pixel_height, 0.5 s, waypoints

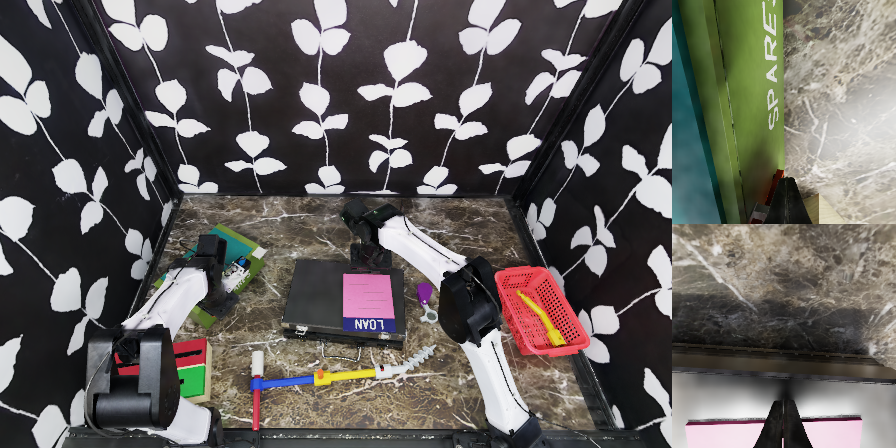R 96 819 519, 2 99 15, 100 -1 -3, 0. L -283 816 411, -14 97 20, 83 23 -51, 0. Camera 893, 1 77 64, 100 -1 0

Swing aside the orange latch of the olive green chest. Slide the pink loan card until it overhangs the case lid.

R367281077500499502500 L213314071500501499500
